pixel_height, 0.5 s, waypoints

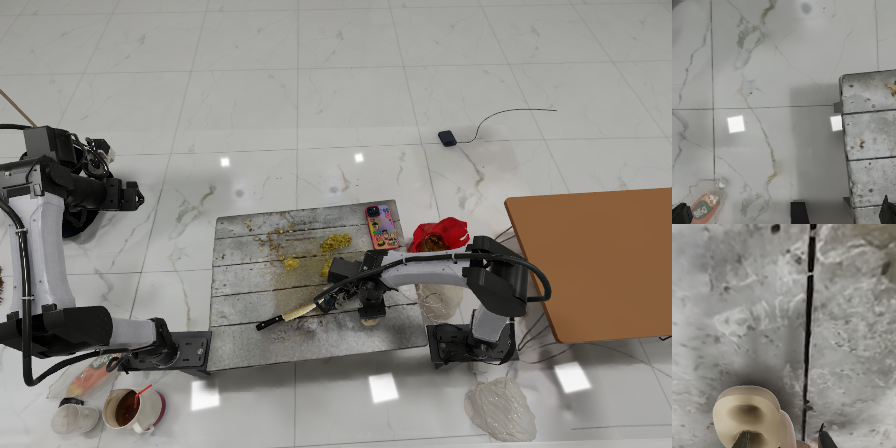R 86 926 278, 2 100 -5, -11 5 99, 32. L -491 654 448, -1 89 46, 100 0 2, 92. Camera 956, 0 86 51, 100 0 0

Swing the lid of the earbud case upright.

R370302090500500500501 L119200303500500500500
